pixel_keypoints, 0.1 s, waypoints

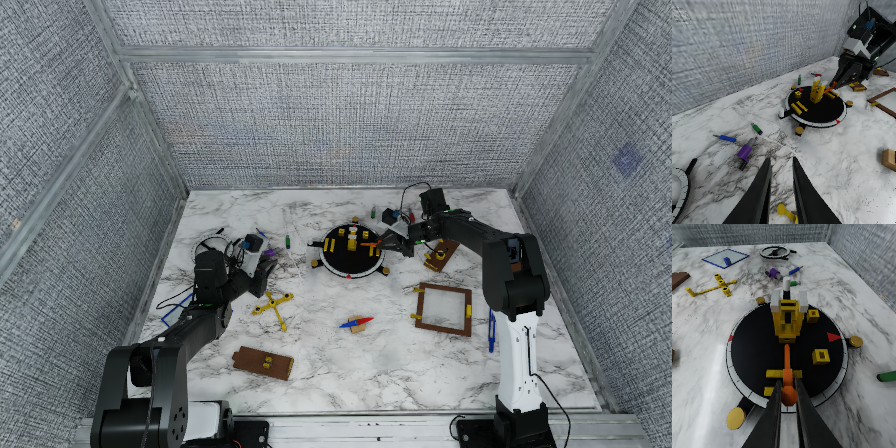R 127 55 1004, -84 26 48, 11 -78 61, 14. L -165 93 885, 53 -36 77, 82 45 -35, 23. Camera 885, 0 -63 -78

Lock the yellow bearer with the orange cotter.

R581513501542534508542524500 L399591500442563498427548501
